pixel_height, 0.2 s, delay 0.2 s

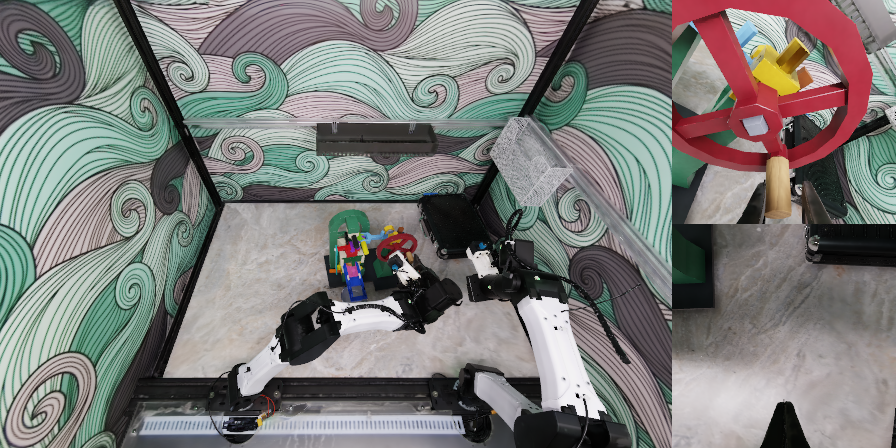R 378 696 361, -7 88 46, 99 0 15, 0. L 229 695 444, 4 19 98, 70 -71 11, 24. Camera 887, 0 76 64, 100 0 0

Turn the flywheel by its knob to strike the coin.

R471286190500500500501 L415257204501497498497
